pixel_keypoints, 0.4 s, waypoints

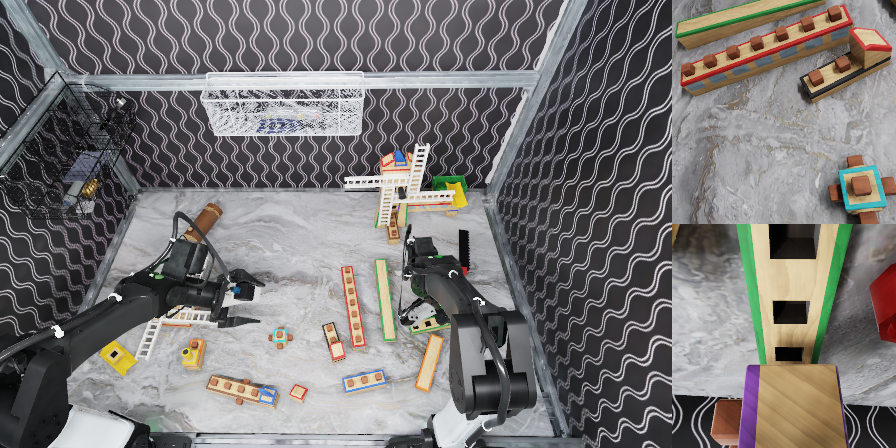R 286 201 900, 57 42 70, -18 -77 61, 32. L -179 178 850, 79 28 54, -7 92 -38, 77. Camera 914, -1 -62 -79

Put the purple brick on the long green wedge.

R599605506620633515617621494 L369603501418651501424586501
